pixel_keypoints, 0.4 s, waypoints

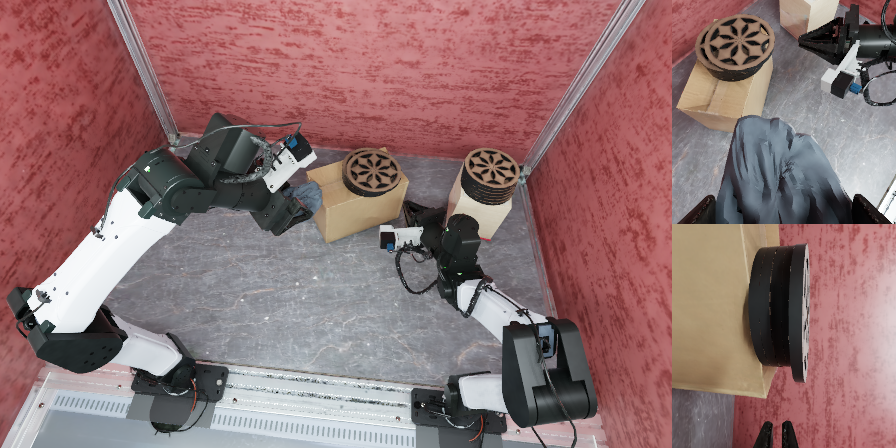R 167 -41 884, -41 -65 63, 0 -70 -72, 7. L -73 -41 671, 57 6 82, 57 69 -45, 74. Camera 904, 3 -56 -83

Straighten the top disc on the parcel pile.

R589525510560474497560465502 L407451500467480514452451487
